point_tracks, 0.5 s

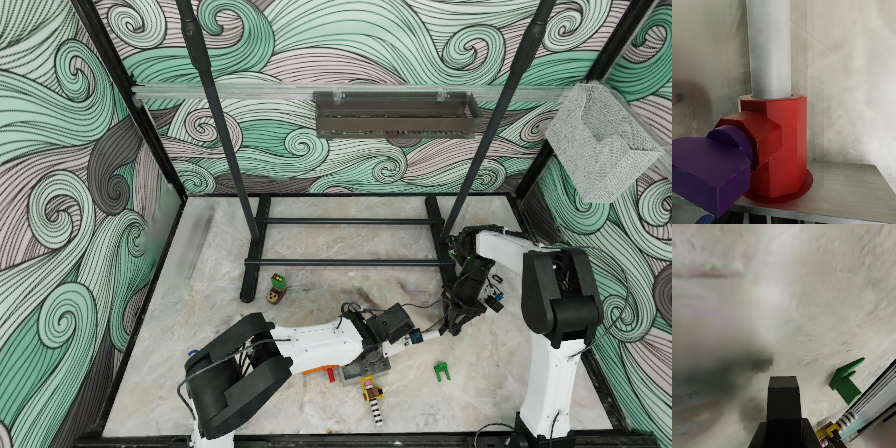R 287 252 833, -26 91 31, 22 37 -90, 14. L 90 306 802, 19 42 89, 24 86 -46, 39. Camera 844, 1 -63 -78
0: (469.4, 283.9, 0.795)
1: (447.4, 320.8, 0.848)
2: (454.6, 329.6, 0.817)
10: (367.9, 346.6, 0.696)
11: (376.8, 364.3, 0.788)
12: (369.7, 338.9, 0.815)

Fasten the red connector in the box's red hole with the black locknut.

0: (469.3, 284.0, 0.795)
1: (448.8, 322.6, 0.842)
2: (453.0, 327.7, 0.824)
10: (361.7, 329.1, 0.716)
11: (376.3, 361.4, 0.782)
12: (368.8, 338.2, 0.823)
